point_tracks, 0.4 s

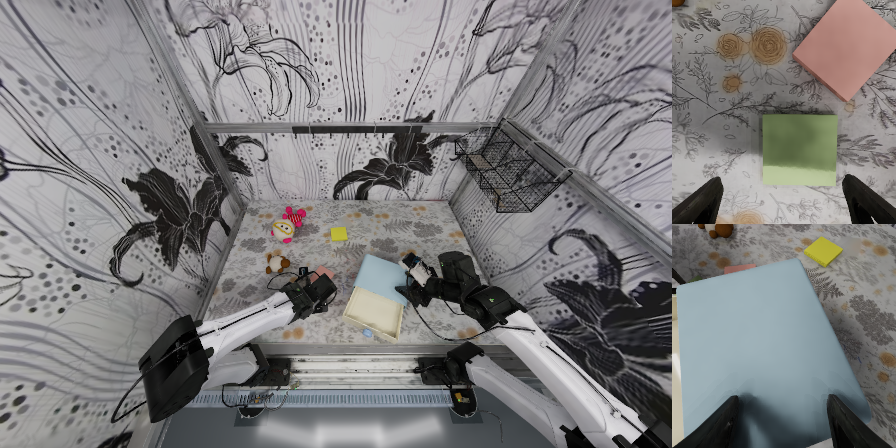R 219 185 650, -54 8 84, 66 -58 48, 66. L -101 278 723, -8 31 95, 99 -9 11, 90. Camera 799, 0 -64 -77
0: (441.1, 288.9, 0.549)
1: (397.7, 291.8, 0.629)
2: (411.2, 272.5, 0.670)
10: (305.5, 304.4, 0.609)
11: (323.1, 300.2, 0.729)
12: (291.9, 304.4, 0.717)

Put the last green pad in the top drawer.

0: (439.5, 292.8, 0.561)
1: (398.3, 298.2, 0.641)
2: (411.3, 278.8, 0.684)
10: (307.2, 300.5, 0.617)
11: (325.5, 298.3, 0.734)
12: (294.4, 302.8, 0.724)
